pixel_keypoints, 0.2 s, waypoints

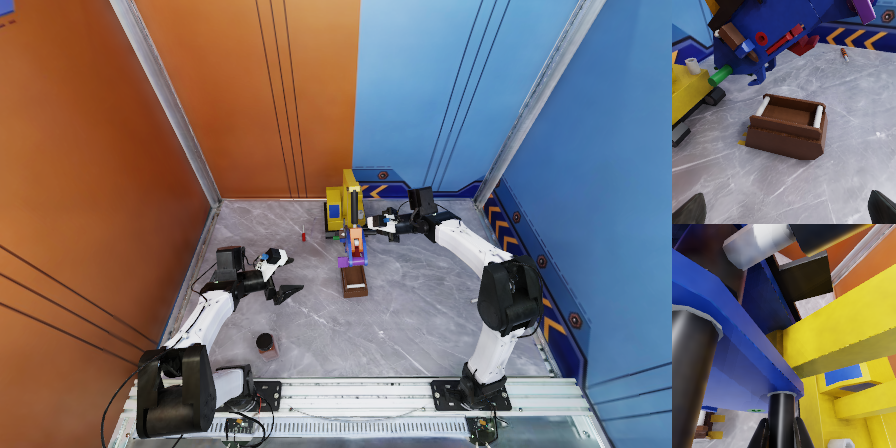R 100 14 861, -87 11 48, -4 -99 16, 14. L -120 143 794, 89 -9 46, 38 70 -60, 95. Camera 874, 0 -65 -76

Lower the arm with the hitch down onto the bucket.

R571510476531527467530516466 L416585500465597503453553497
